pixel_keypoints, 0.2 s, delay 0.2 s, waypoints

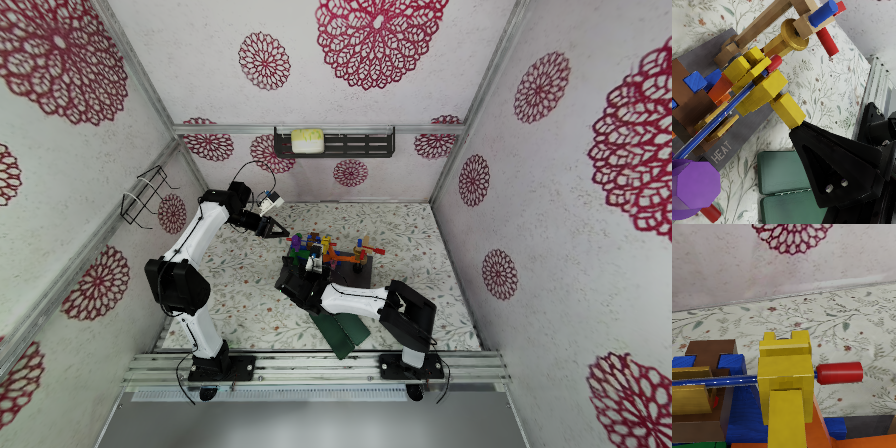R -56 114 807, 18 -59 79, 98 17 -10, 0. L -173 30 772, 85 36 38, 36 12 -92, 40. Camera 887, 0 -64 -77

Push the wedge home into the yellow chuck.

R475594495481553498487554497 L413494500450516506447511494
